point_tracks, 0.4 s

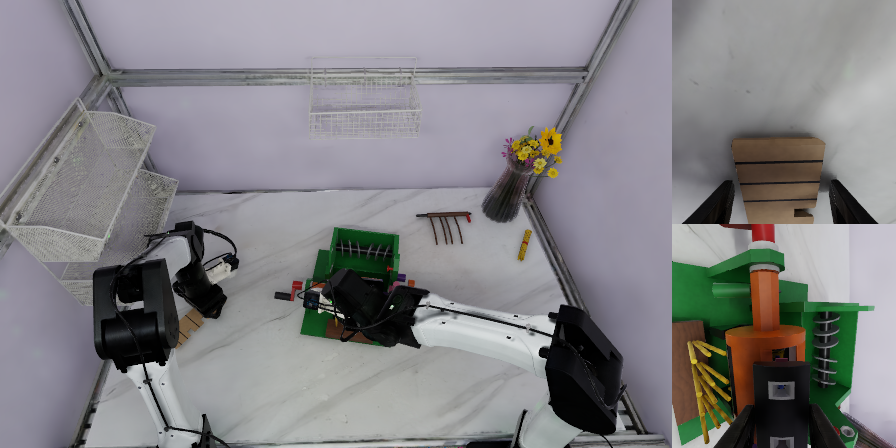R 43 150 830, -13 -8 99, 12 -99 -6, 35. L -319 201 953, -2 65 76, 80 47 -38, 68. Camera 878, 0 -64 -77
0: (368.0, 311.2, 0.711)
1: (354.3, 306.8, 0.832)
2: (357.6, 281.6, 0.828)
10: (193.5, 279.8, 0.862)
11: (218.5, 316.0, 0.937)
12: (194.4, 296.3, 0.970)

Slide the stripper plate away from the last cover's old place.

0: (368.8, 303.7, 0.721)
1: (355.0, 298.6, 0.839)
2: (356.1, 289.4, 0.840)
10: (194.6, 279.8, 0.865)
11: (218.6, 316.0, 0.940)
12: (194.0, 296.1, 0.972)
